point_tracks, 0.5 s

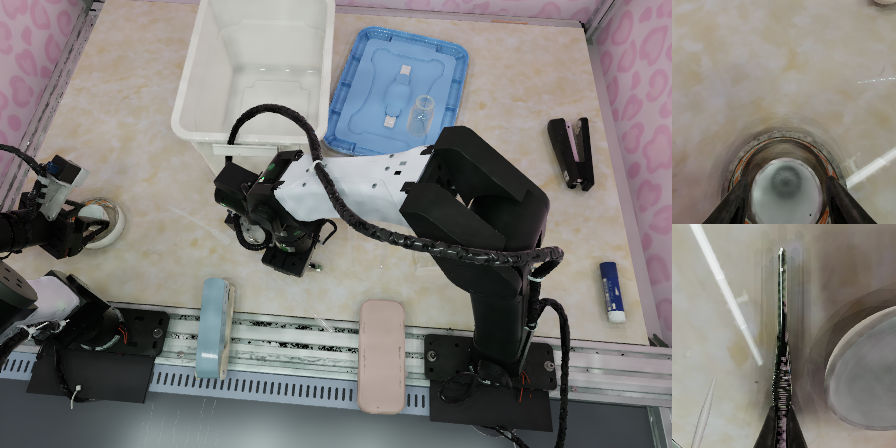R -63 58 731, 0 41 91, 36 -85 38, 8. L -421 -11 736, 34 -17 92, 84 50 -22, 56. Camera 704, 0 -41 -91
0: (291.8, 230.1, 0.622)
1: (295.4, 265.5, 0.726)
2: (301.8, 251.3, 0.737)
10: (17.9, 229.8, 0.625)
11: (105.9, 228.4, 0.727)
12: (74.4, 206.5, 0.744)

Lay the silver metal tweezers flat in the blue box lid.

0: (291.3, 213.4, 0.567)
1: (297.6, 252.0, 0.673)
2: (302.7, 241.0, 0.680)
10: (-35.1, 206.0, 0.542)
11: (69.2, 205.9, 0.646)
12: (41.8, 186.4, 0.660)
